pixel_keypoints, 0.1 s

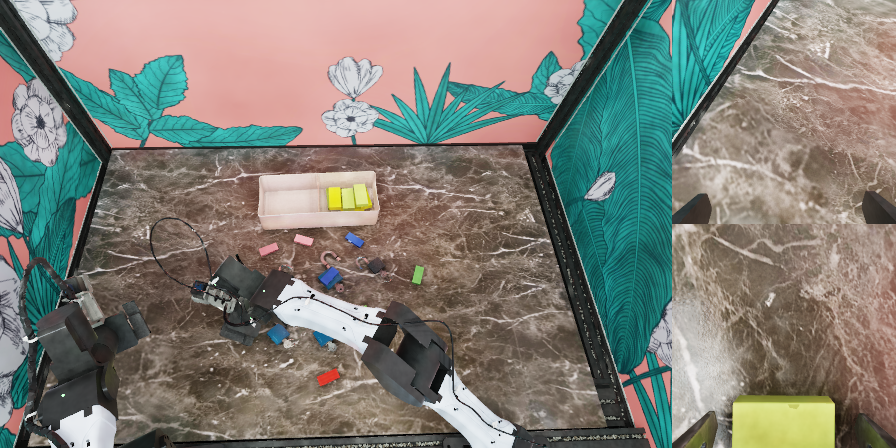R -208 194 927, -45 34 83, 23 -85 47, 84. L -420 173 799, -33 -25 91, 90 -37 22, 91. Camera 920, 0 -49 -87

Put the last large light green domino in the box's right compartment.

R420620500395672499412600502 L262691500305620501242660499
